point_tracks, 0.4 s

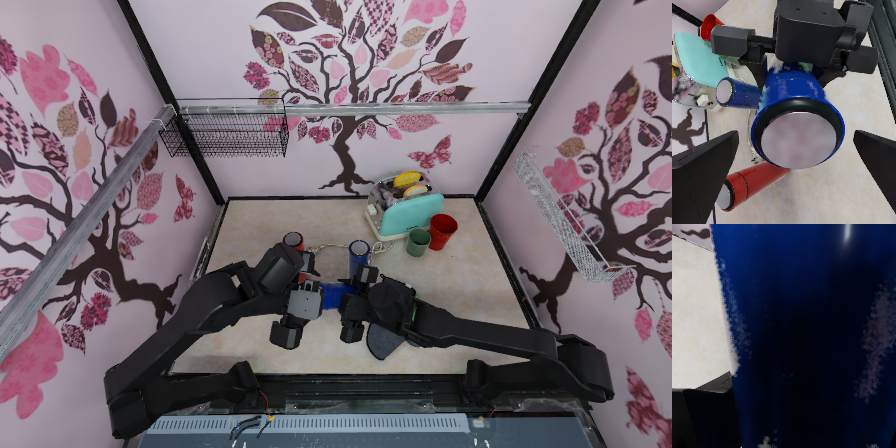R 7 181 708, -72 -16 68, 25 -97 4, 52. L -53 159 600, 49 20 85, -16 98 -14, 86. Camera 881, -1 -63 -77
0: (376.3, 310.2, 0.627)
1: (335.3, 306.5, 0.707)
2: (342.1, 279.7, 0.709)
10: (275.0, 297.2, 0.498)
11: (307.9, 320.2, 0.592)
12: (316.3, 271.7, 0.607)

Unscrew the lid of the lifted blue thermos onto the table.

0: (376.4, 310.1, 0.626)
1: (335.7, 304.4, 0.706)
2: (341.6, 281.5, 0.708)
10: (279.8, 296.8, 0.509)
11: (312.8, 310.5, 0.606)
12: (317.9, 280.4, 0.615)
